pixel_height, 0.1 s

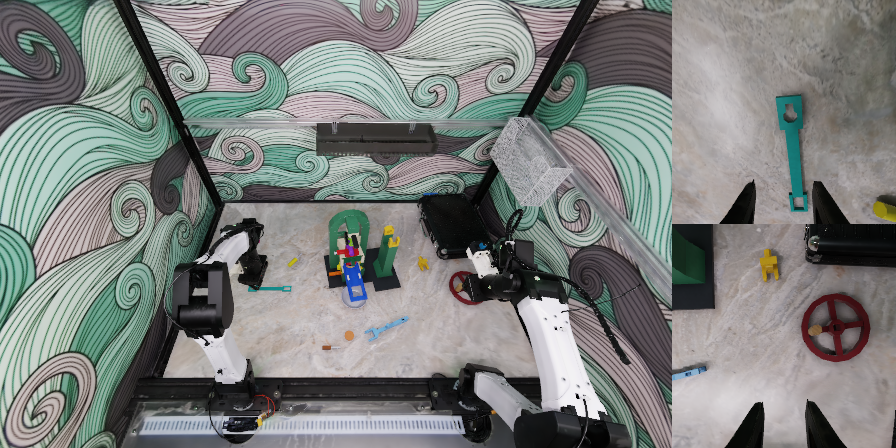R 378 696 361, -7 88 46, 99 0 15, 30. L -257 825 441, 0 100 -4, 10 4 99, 39. Camera 887, 0 76 64, 100 0 0

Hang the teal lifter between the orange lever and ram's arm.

R471286190500500500501 L258281058505490500501
